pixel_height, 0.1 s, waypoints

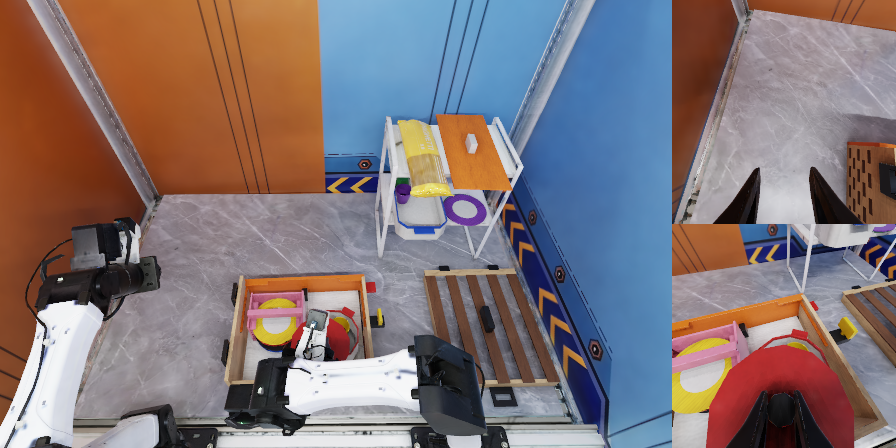R -37 706 297, 21 54 82, 96 2 -27, 21. L -411 653 429, -11 77 62, 98 -1 18, 40. Camera 891, -1 76 65, 100 1 0

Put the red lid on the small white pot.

R324341189500500494493 L147273238501501500499
